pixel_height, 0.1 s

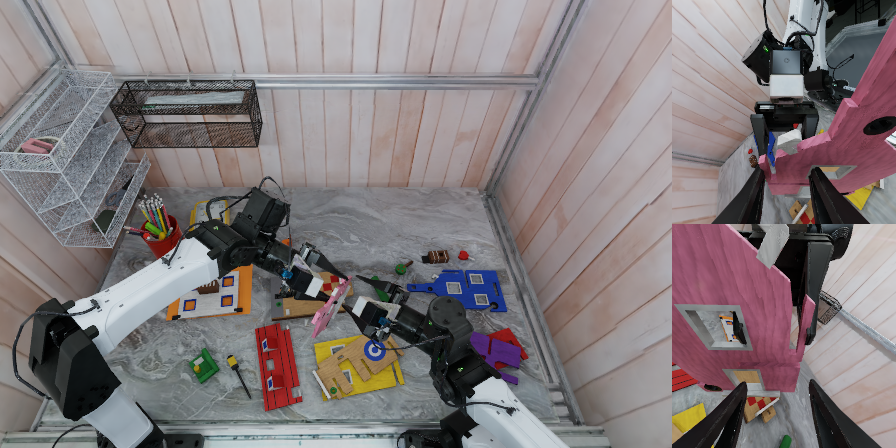R 39 640 352, -81 7 58, 45 -55 70, 60. L -1 593 340, 88 37 -30, -46 55 -69, 43. Camera 877, 0 77 64, 100 0 0

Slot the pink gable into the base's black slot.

R356294237500500500499 L335288286500500500488
